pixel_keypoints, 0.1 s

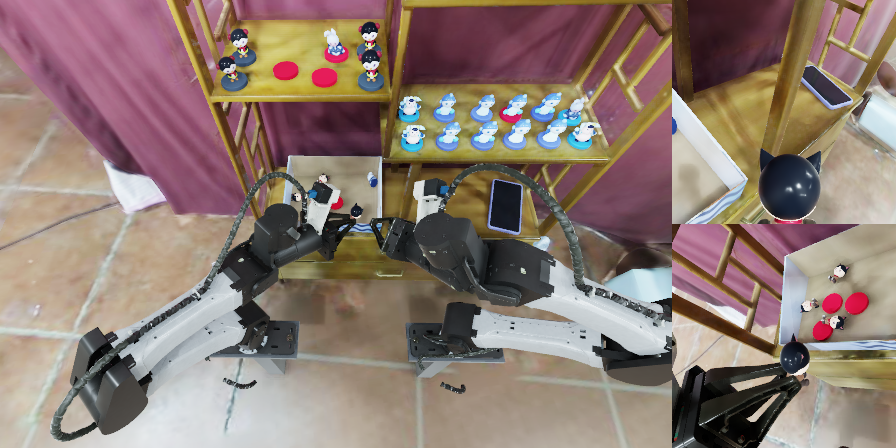R 90 4 657, -53 -36 77, 77 18 62, 46. L 26 -6 740, 79 -34 51, 61 51 -60, 15. Camera 839, -2 -52 -85

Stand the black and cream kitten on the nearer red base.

R588539511532492510554501505 L465527485519497478510486474
